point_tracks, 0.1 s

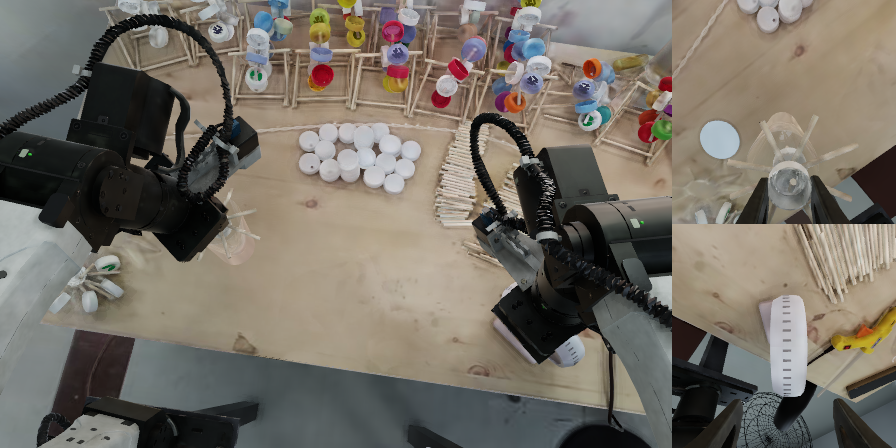R 239 99 540, 26 35 90, 79 -61 0, 66. L -148 -10 574, 23 9 97, 70 67 -23, 29. Camera 700, 0 -31 -95
0: (568.4, 288.5, 0.432)
1: (520.1, 336.5, 0.540)
2: (580.7, 289.2, 0.541)
10: (150.0, 201.5, 0.458)
11: (224.4, 229.4, 0.568)
12: (198.0, 201.8, 0.580)

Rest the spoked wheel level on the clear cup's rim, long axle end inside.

0: (568.3, 288.5, 0.432)
1: (519.9, 336.7, 0.540)
2: (580.8, 289.1, 0.541)
10: (148.6, 198.8, 0.457)
11: (220.6, 223.2, 0.569)
12: (200.4, 201.9, 0.577)
